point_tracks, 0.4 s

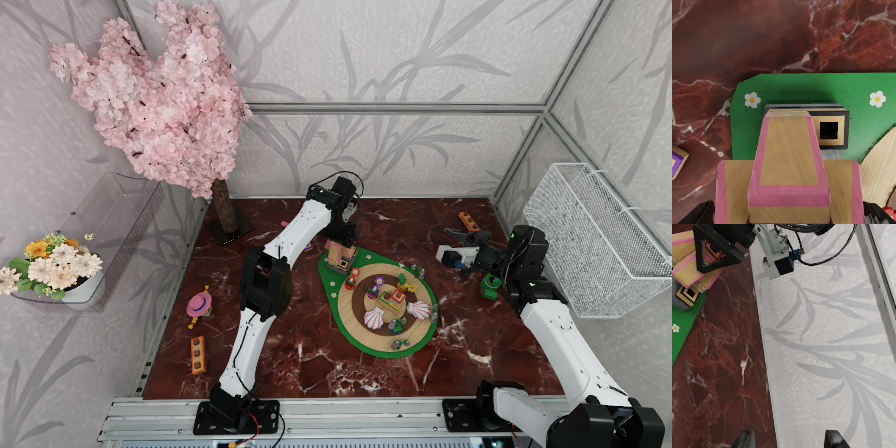R 274 36 774, -62 -39 68, 16 -91 -37, 36. L 11 47 967, 15 41 90, 89 34 -30, 72. Camera 882, 0 -64 -77
0: (492.3, 261.0, 0.692)
1: (442.6, 248.4, 0.784)
2: (449.3, 228.3, 0.764)
10: (333.6, 223.0, 0.859)
11: (352.9, 244.3, 0.953)
12: (326.6, 233.7, 0.981)

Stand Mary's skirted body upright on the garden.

0: (492.3, 261.0, 0.693)
1: (442.7, 248.4, 0.785)
2: (449.3, 228.2, 0.764)
10: (333.8, 224.0, 0.861)
11: (346.8, 243.5, 0.961)
12: (331.8, 237.4, 0.976)
